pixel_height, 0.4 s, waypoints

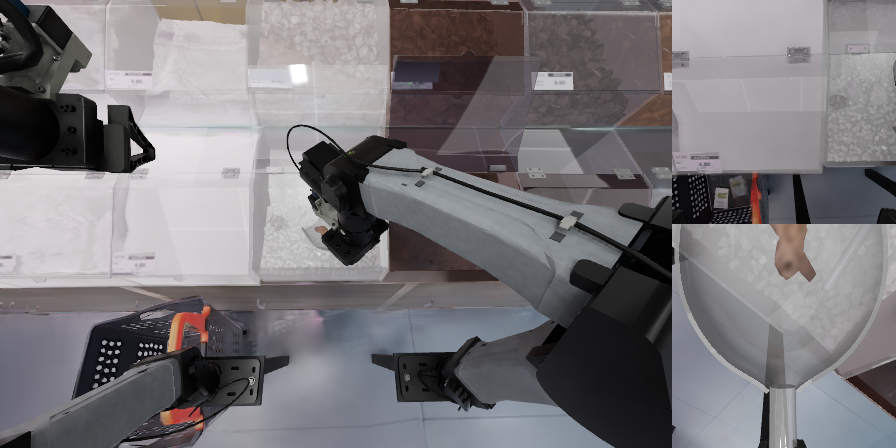R 43 483 174, 5 100 -3, 74 -2 67, 12. L -278 256 221, -1 88 48, 100 2 0, 92. Camera 671, 2 90 43, 100 -2 0

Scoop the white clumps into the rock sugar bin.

R418258213513538509488 L109151415500500500500
